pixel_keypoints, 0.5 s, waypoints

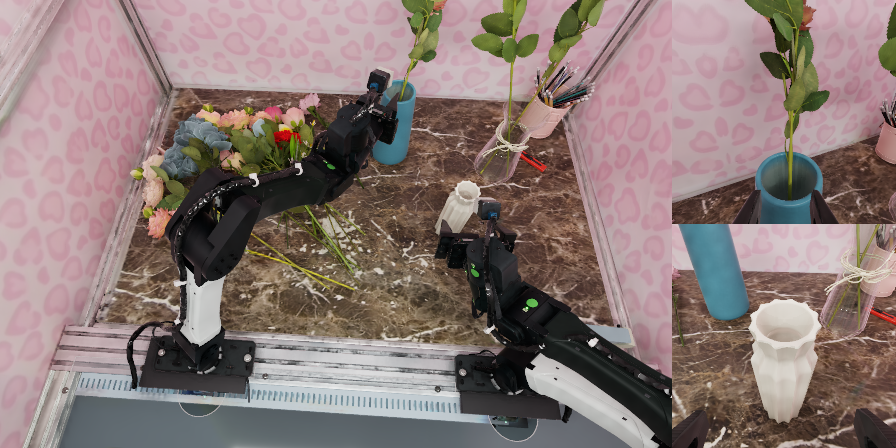R 261 5 800, 4 -64 77, 100 2 -3, 92. L 104 -258 814, 46 -78 43, 89 42 -19, 31. Camera 871, 0 -46 -89

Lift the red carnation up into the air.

L525372491564319490538303492
